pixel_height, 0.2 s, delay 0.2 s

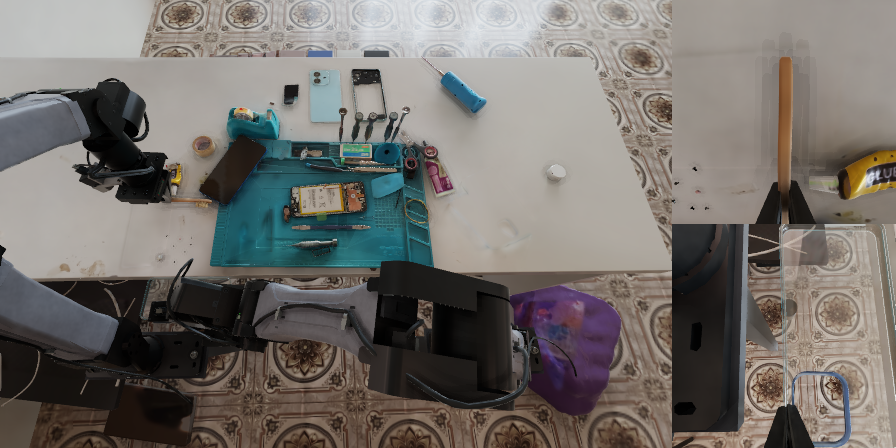R -228 611 30, -56 83 -1, 0 1 100, 2. L -353 581 269, -1 100 -7, 2 7 100, 6. Camera 607, 1 94 34, 100 -1 0

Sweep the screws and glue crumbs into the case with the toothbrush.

R213315000501502501498 L152207014502500501494
